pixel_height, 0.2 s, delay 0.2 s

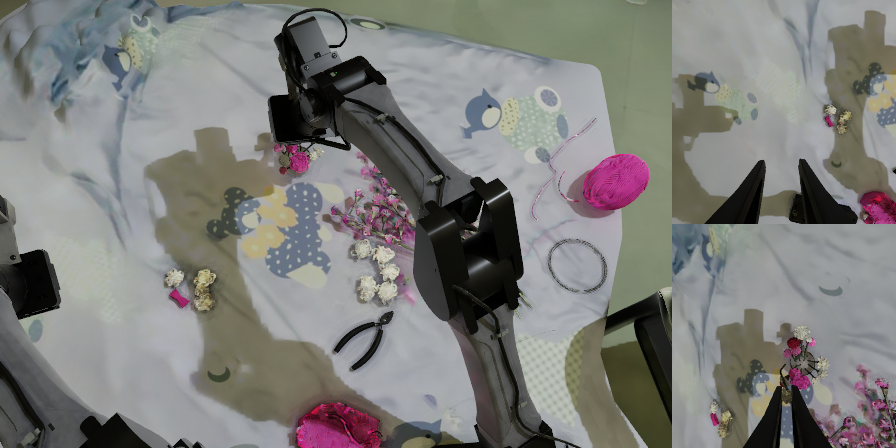R -69 751 525, -34 86 38, 93 24 29, 11. L -370 684 238, -11 94 34, 95 0 32, 36. Camera 886, 0 90 43, 100 0 0

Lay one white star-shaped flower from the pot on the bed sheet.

R209117132556499498496 L035290202500500500501
